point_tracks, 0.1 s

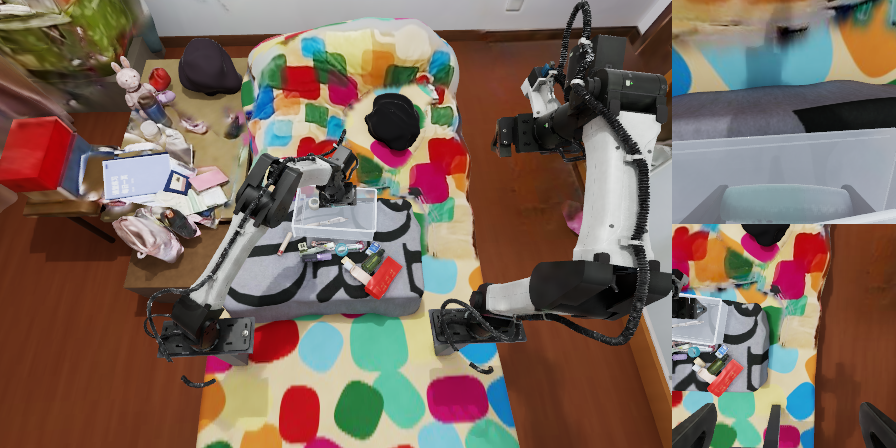R 355 -154 679, -3 2 100, 100 -5 3, 94. L 19 -66 1142, 22 32 92, 98 -5 -21, 71. Camera 996, 0 -48 -88
0: (561.1, 126.1, 0.559)
1: (490.6, 145.6, 0.678)
2: (548.7, 143.1, 0.681)
10: (333.5, 188.4, 1.031)
11: (355.5, 202.7, 1.132)
12: (328.1, 204.5, 1.151)

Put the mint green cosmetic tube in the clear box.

10: (334.1, 187.9, 1.032)
11: (355.3, 202.0, 1.133)
12: (331.3, 203.7, 1.152)
